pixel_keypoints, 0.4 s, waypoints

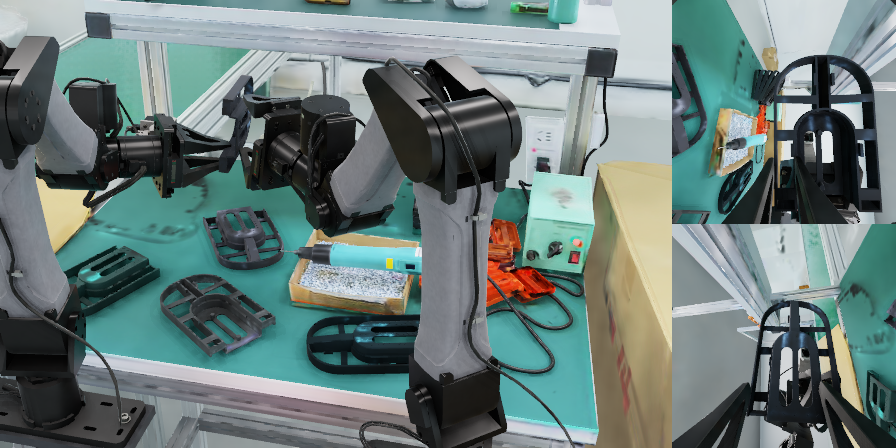R -116 -132 1085, -58 -46 67, -14 87 47, 75. L -163 -100 1127, 91 -7 40, 13 -88 -45, 23. Camera 664, 0 -87 -50

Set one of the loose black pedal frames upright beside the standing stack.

R457411505413316510408408505 L301400499387381500386410495
